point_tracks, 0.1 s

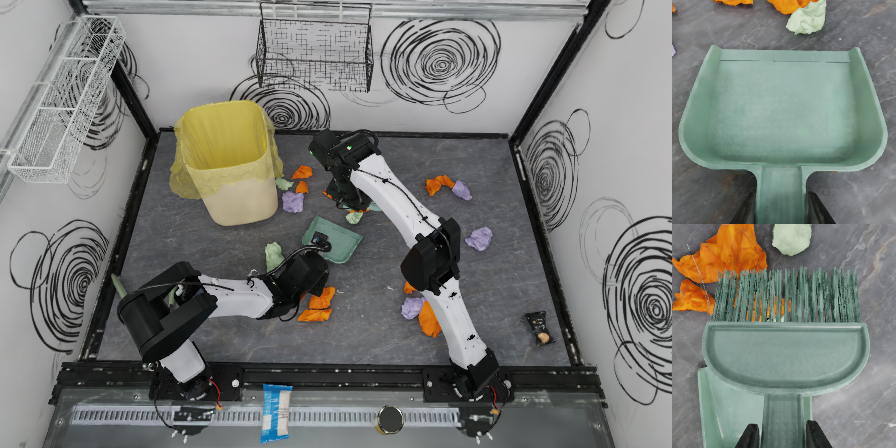R 44 -54 1004, 12 28 95, 87 43 -24, 24. L -49 101 1037, 28 -27 92, 90 40 -15, 26. Camera 986, 2 -51 -86
0: (349.6, 183.8, 0.890)
1: (346.3, 198.5, 1.010)
2: (362.0, 205.8, 0.999)
10: (299.6, 283.0, 0.927)
11: (324.8, 267.7, 1.034)
12: (308.3, 260.1, 1.041)

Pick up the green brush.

0: (350.6, 183.1, 0.883)
1: (348.2, 198.9, 1.001)
2: (359.1, 204.0, 0.995)
10: (302.2, 282.1, 0.924)
11: (327.1, 266.5, 1.029)
12: (316.1, 261.1, 1.036)
